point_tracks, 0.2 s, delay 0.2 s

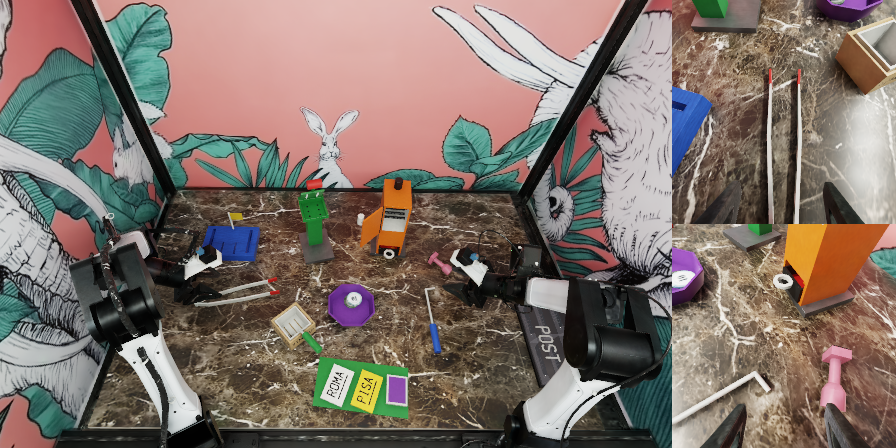R 296 140 956, -67 -3 74, 54 -71 46, 57. L -300 150 931, 70 31 64, 26 73 -64, 59. Camera 887, 2 -64 -77
0: (498.9, 286.3, 0.867)
1: (446.1, 291.0, 0.938)
2: (458.0, 267.7, 0.973)
10: (166.9, 273.8, 0.855)
11: (215.8, 298.2, 0.906)
12: (214.0, 271.9, 0.956)

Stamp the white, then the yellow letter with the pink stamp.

0: (508.9, 277.7, 0.882)
1: (455.1, 271.6, 0.953)
2: (471.1, 253.4, 0.986)
10: (166.9, 273.8, 0.855)
11: (215.8, 298.4, 0.906)
12: (214.0, 271.7, 0.957)
